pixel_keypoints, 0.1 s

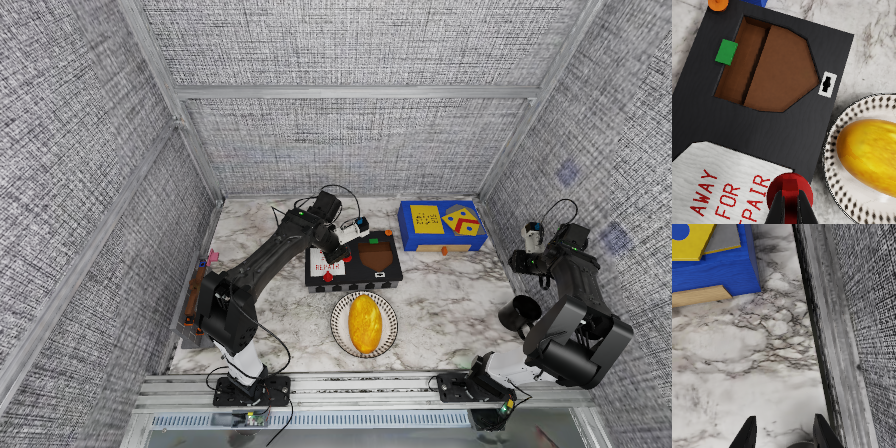R 556 119 851, 9 12 99, 99 12 -10, 35. L 29 87 820, 49 40 78, 37 71 -60, 8. Camera 889, 0 -63 -77

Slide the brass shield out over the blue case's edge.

R699539532662538526683539530 L475523493496546505494539497
